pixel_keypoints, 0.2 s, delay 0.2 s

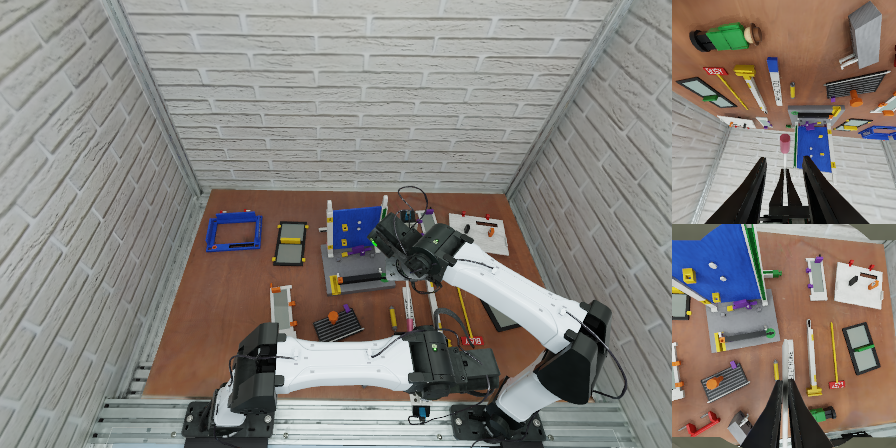R 166 96 779, 11 14 98, 99 -3 -11, 5. L 162 242 694, 10 1 99, -99 3 10, 36. Camera 897, 1 -62 -78

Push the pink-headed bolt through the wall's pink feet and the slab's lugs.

R576559500567561500574561501 L584697538563664531588665531
